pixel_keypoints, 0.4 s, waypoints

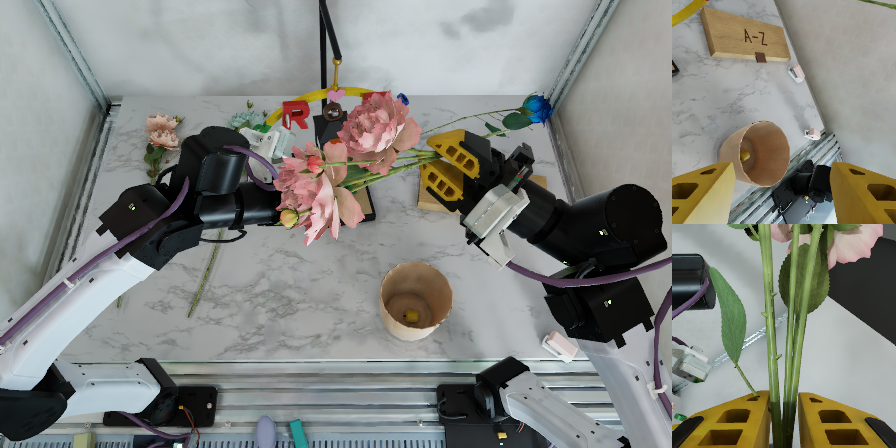R 102 -76 512, -86 -50 -6, 45 -70 -55, 12. L -28 -38 703, 78 -10 62, 63 -1 -78, 46. Camera 950, 1 -50 -87

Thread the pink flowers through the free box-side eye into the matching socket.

R737385502654274499668254529 L410494589473433603434423571
